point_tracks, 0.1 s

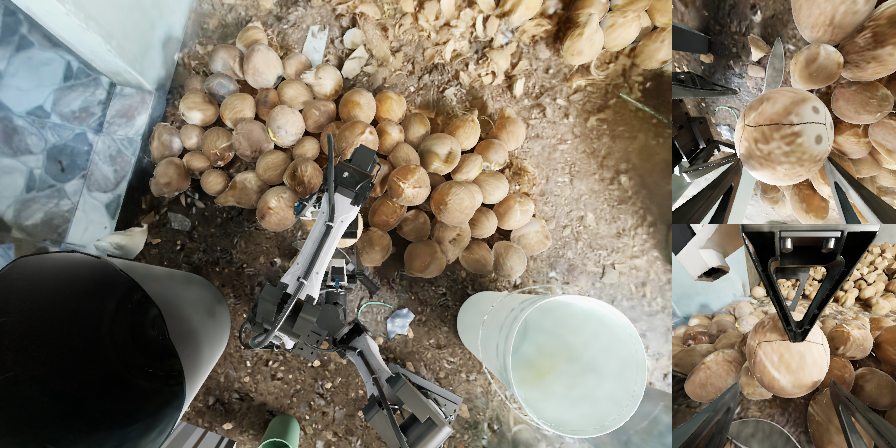R 5 69 817, 5 -96 27, 100 5 -1, 91. L 18 -13 781, -2 24 97, 0 -97 24, 82. Camera 1045, 0 -10 -100
0: (335.6, 296.8, 0.784)
1: (316.9, 249.0, 0.817)
2: (359.0, 251.1, 0.816)
10: (345.3, 204.4, 0.665)
11: (343.1, 199.7, 0.793)
12: (343.1, 238.8, 0.768)

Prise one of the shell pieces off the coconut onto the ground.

0: (337.2, 288.5, 0.790)
1: (318.4, 241.5, 0.825)
2: (360.5, 243.5, 0.823)
10: (345.3, 204.5, 0.664)
11: (343.1, 202.7, 0.791)
12: (343.1, 235.7, 0.770)
